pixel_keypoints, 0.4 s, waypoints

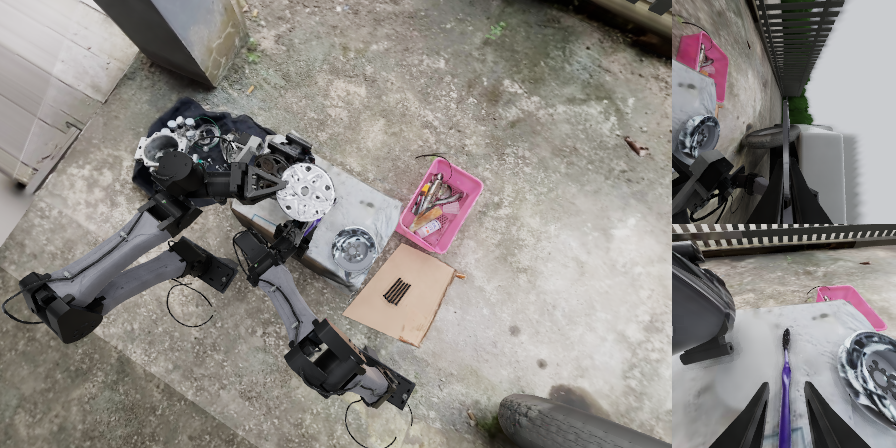R -80 3 810, 53 -57 63, 78 62 -10, 39. L -119 -82 594, 100 0 5, 5 -18 -98, 7. Camera 1119, 0 -18 -98

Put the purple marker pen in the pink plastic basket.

R446537535465489527481510524 L388442504445441511445445500
